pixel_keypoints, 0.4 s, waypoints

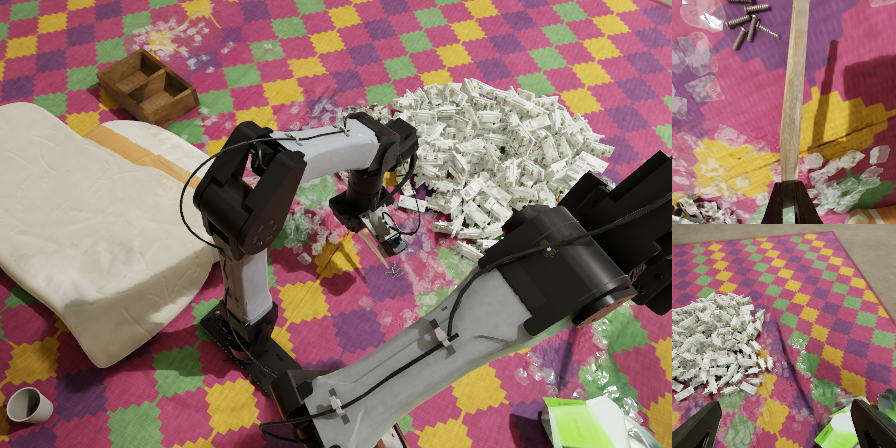R 320 9 532, 64 -13 76, 63 66 -41, 92. L 41 4 943, -5 53 85, -82 46 -34, 9. Camera 863, 0 -53 -85

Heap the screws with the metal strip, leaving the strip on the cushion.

R773541500 L494417484487484484491472485
